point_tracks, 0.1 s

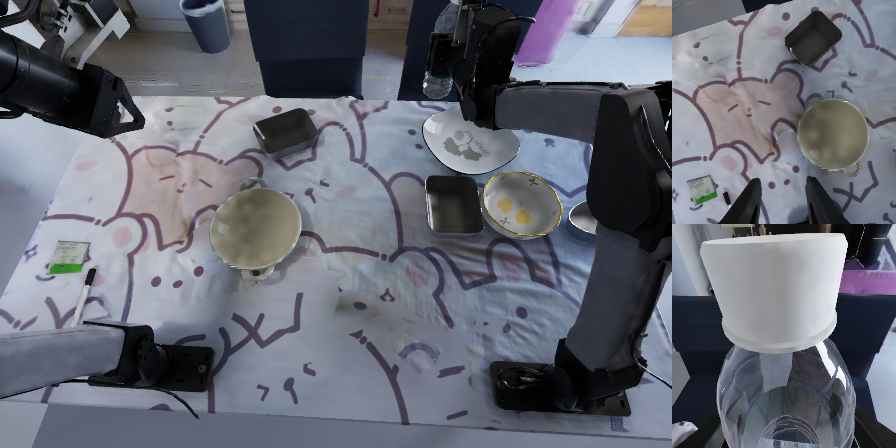R 224 -370 663, -5 -78 62, 100 -7 -1, 61. L -270 -136 427, 16 1 99, 95 28 -16, 34. Camera 617, -3 -46 -89
0: (467.1, 66.6, 0.589)
1: (428.9, 37.9, 0.663)
2: (470.0, 35.0, 0.663)
10: (20.7, 74.3, 0.309)
11: (141.3, 122.0, 0.423)
12: (105.5, 112.1, 0.431)

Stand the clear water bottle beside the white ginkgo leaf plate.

0: (466.4, 69.6, 0.593)
1: (428.6, 41.5, 0.668)
2: (467.4, 38.7, 0.669)
10: (17.6, 74.4, 0.307)
11: (139.9, 121.6, 0.421)
12: (103.9, 111.7, 0.429)
